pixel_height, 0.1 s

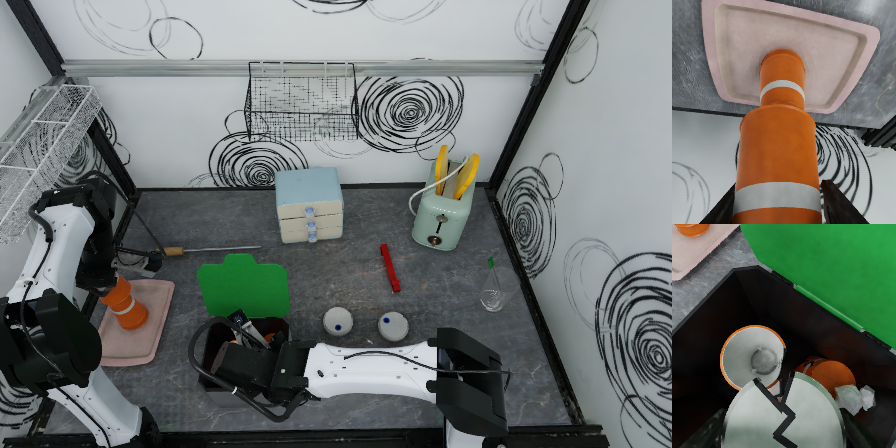R -152 770 281, -37 79 49, 80 0 60, 74. L -486 715 429, -31 95 -6, 18 -1 -98, 54. Camera 895, 1 77 63, 100 -1 0

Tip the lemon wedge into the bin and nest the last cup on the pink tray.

R256358126500500500486 L104280180499500499476
